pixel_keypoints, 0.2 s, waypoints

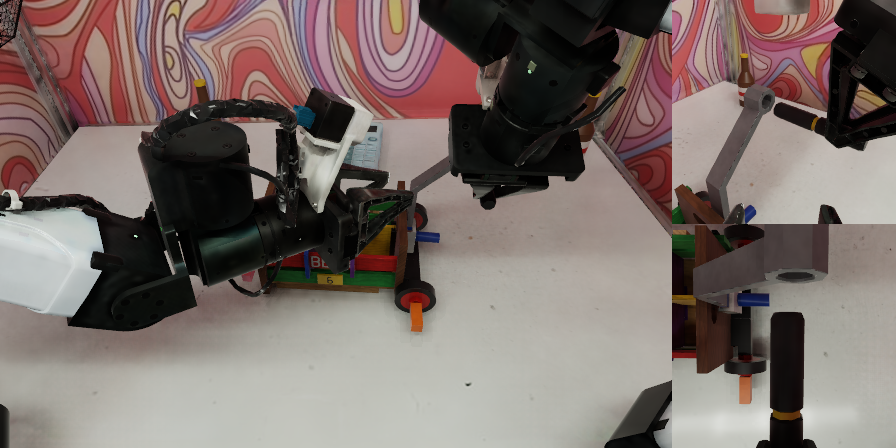R 152 -36 441, 6 41 91, 100 4 -8, 13. L 52 -33 437, 86 -30 41, 50 58 -65, 35. Camera 495, -3 -74 -68

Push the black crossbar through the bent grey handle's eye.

R691329497641443498661444500 L441502500570472495536426502
